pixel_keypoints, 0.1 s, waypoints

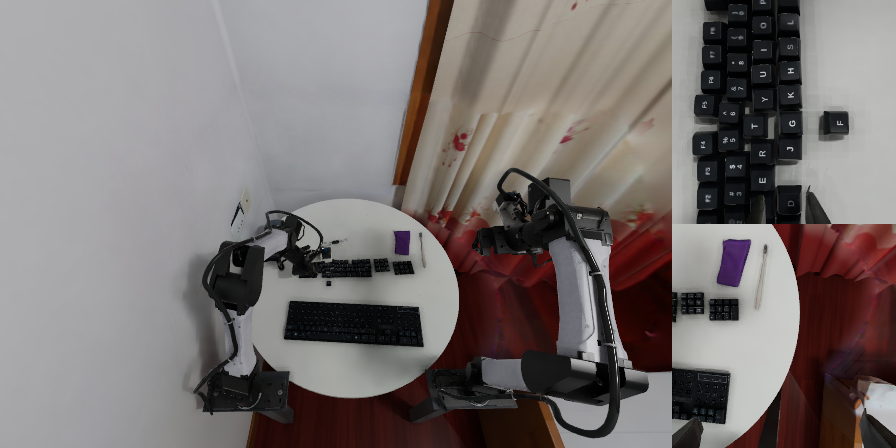R 407 55 686, -1 23 97, 100 -4 2, 92. L -77 169 972, 51 55 66, 1 76 -65, 22. Camera 883, -2 -65 -76

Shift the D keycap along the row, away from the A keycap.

R689519500635533500678530500 L458548501478576504478566497
